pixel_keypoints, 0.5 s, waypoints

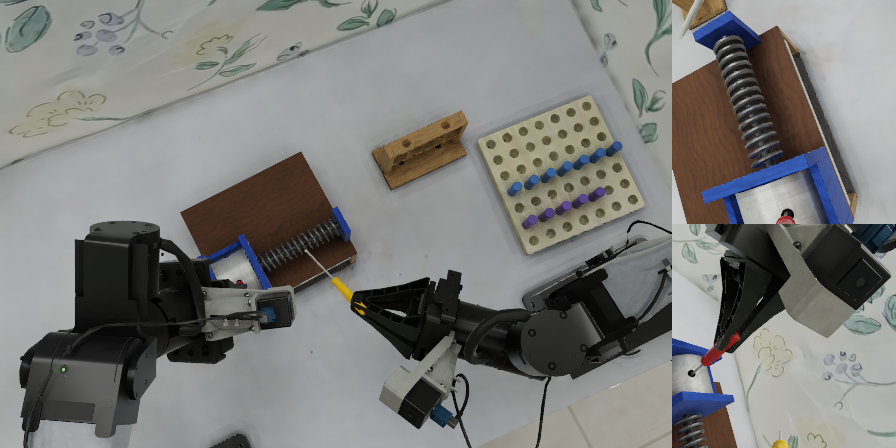R 28 81 662, -96 -25 9, 12 -70 -71, 6. L -109 75 710, 45 -14 88, 12 99 10, 6. Camera 899, 0 -23 -97

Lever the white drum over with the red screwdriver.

R640663500526626497529609504 L309601501396583492389558499
